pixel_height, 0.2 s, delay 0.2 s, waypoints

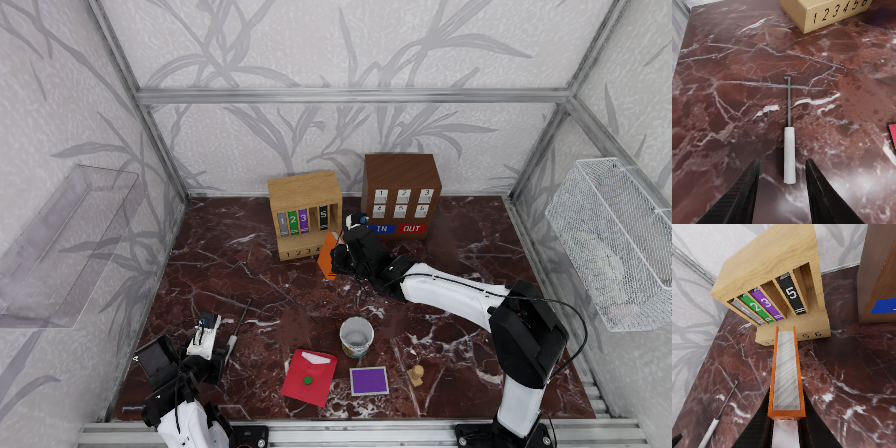R 4 735 515, -45 58 67, 88 44 21, 22. L -282 816 303, 11 70 71, 98 6 -21, 46. Camera 889, 0 77 64, 100 0 0

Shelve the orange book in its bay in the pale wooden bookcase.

R332248155530494486478 L220352059495500494499
